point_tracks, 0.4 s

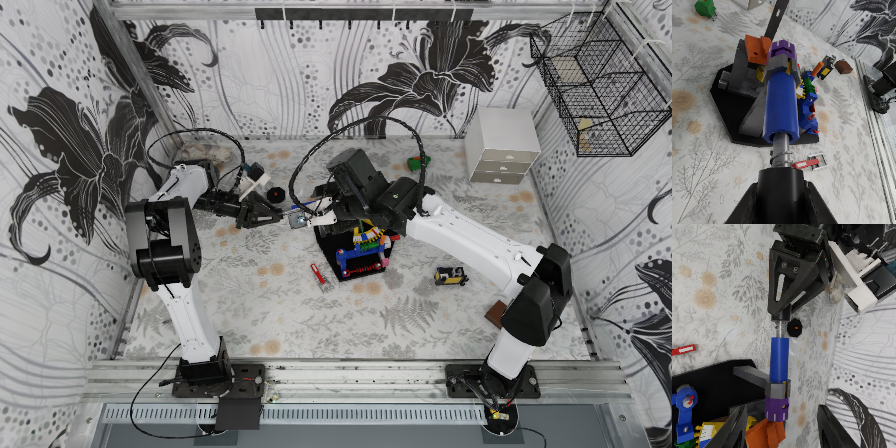R -35 -36 784, -57 0 82, -22 -96 -15, 49. L -152 -22 899, 90 22 36, 21 52 -83, 27. Camera 903, -1 -52 -86
0: (353.8, 204.7, 0.686)
1: (323.2, 222.9, 0.789)
2: (315.8, 191.5, 0.779)
10: (224.8, 203.1, 0.855)
11: (274.9, 219.8, 0.879)
12: (273.7, 210.3, 0.919)

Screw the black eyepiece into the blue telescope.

0: (353.8, 204.7, 0.686)
1: (323.2, 223.1, 0.789)
2: (315.7, 191.2, 0.779)
10: (225.7, 202.8, 0.855)
11: (275.4, 216.5, 0.891)
12: (274.8, 212.4, 0.908)
